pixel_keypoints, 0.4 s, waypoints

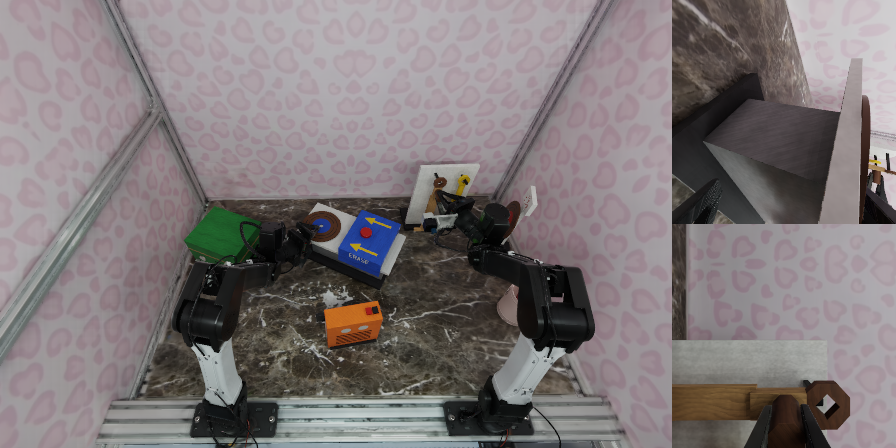R 309 -80 914, -46 -68 58, 0 -65 -76, 20. L -76 50 980, 59 -27 76, 30 -81 -51, 91. Camera 887, 0 -64 -77

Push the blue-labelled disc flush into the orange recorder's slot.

R631497507602462501604452512 L437558479471516483461562484
